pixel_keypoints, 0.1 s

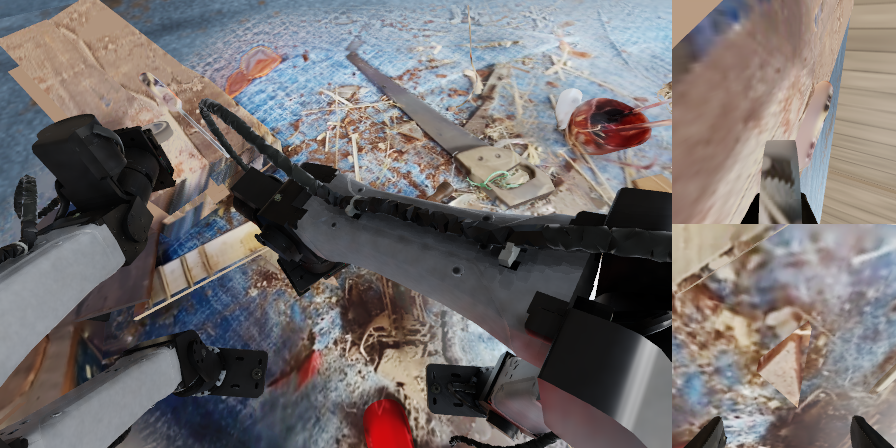R -22 75 514, 4 37 93, 83 -53 17, 69. L -317 -144 515, -24 -65 72, -16 -71 -69, 18. Camera 567, -4 -37 -93

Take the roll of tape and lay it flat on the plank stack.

R479538547467583542505553531 L298430500306352490323393509
